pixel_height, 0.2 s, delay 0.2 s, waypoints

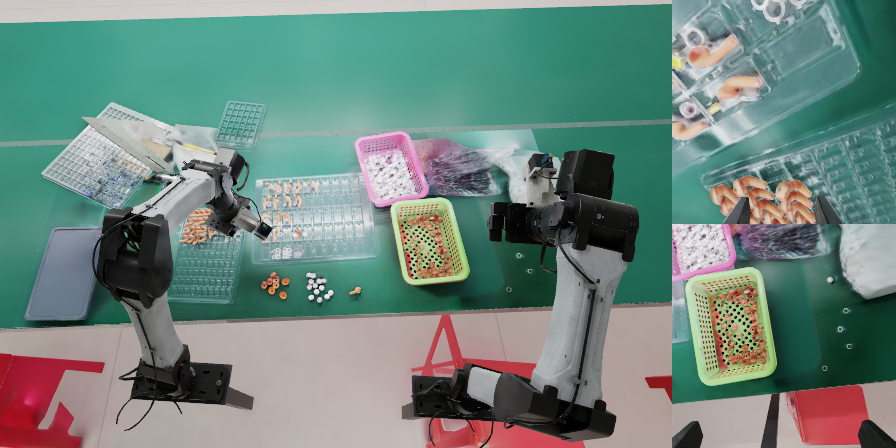R 333 655 341, 2 89 45, 100 1 -7, 95. L -255 916 468, 2 100 3, -47 4 -88, 40. Camera 976, 0 89 46, 100 0 0

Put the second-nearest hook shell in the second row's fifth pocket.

R518225321 L231227062505502499499
